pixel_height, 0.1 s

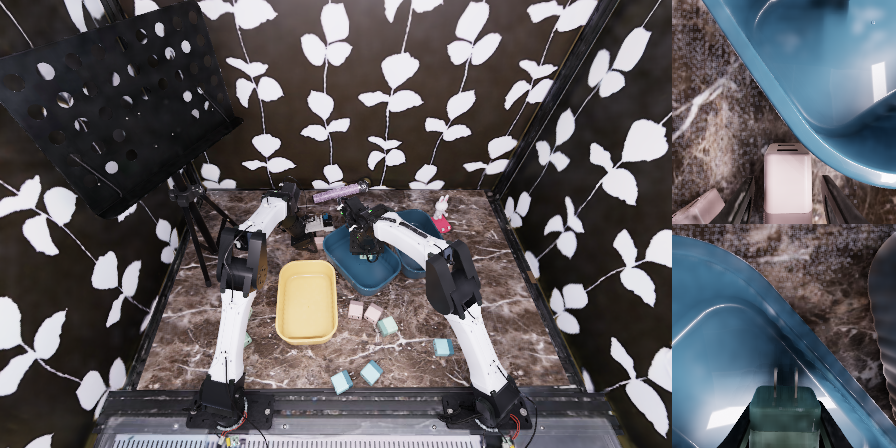R 102 825 573, 7 95 30, 100 -5 -6, 41. L -69 846 615, 49 87 3, 9 -2 -100, 51. Camera 867, 0 77 64, 100 -1 0

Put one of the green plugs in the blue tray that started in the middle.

R362252025503494505459 L314243024501500500500
